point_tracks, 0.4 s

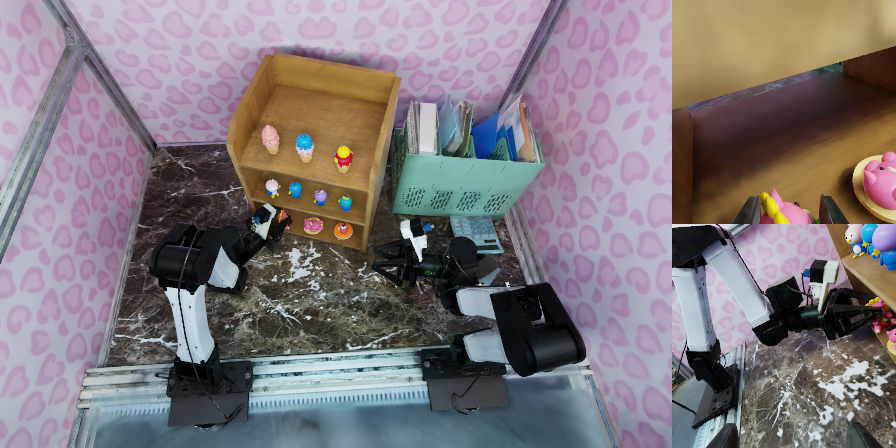R 99 81 860, -99 -12 10, 15 -53 84, 57. L -150 -21 1029, 63 -63 45, 76 61 -22, 32. Camera 972, -1 -47 -88
0: (430.4, 265.4, 0.848)
1: (377.5, 269.0, 0.828)
2: (379.1, 248.9, 0.892)
10: (250.5, 244.5, 0.974)
11: (289.0, 221.9, 1.023)
12: (275.5, 210.8, 1.034)

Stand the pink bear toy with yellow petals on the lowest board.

0: (430.4, 265.4, 0.848)
1: (377.5, 269.0, 0.827)
2: (379.1, 248.8, 0.892)
10: (250.8, 244.3, 0.979)
11: (285.3, 219.1, 1.032)
12: (280.1, 214.8, 1.037)
